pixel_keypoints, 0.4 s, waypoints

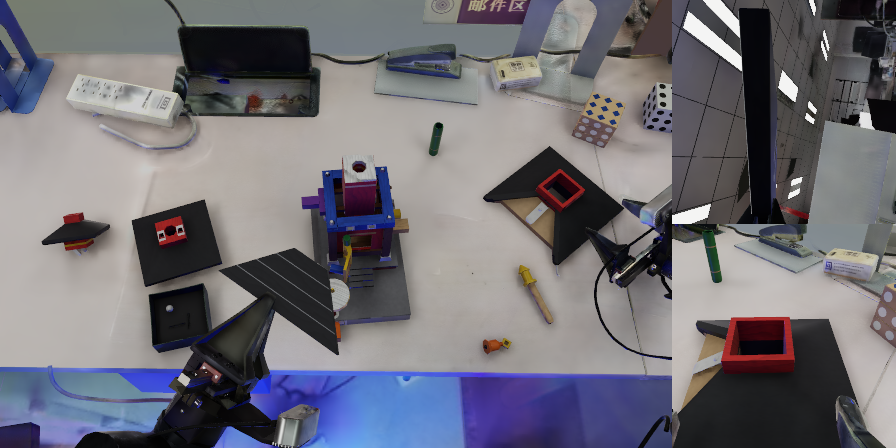R 401 -7 906, -58 -52 62, 79 -55 28, 76. L -64 75 573, 54 -84 1, 21 15 96, 8. Camera 862, -1 -48 -88

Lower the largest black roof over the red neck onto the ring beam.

R793515560702479552745425552 L361784500435621494428620507
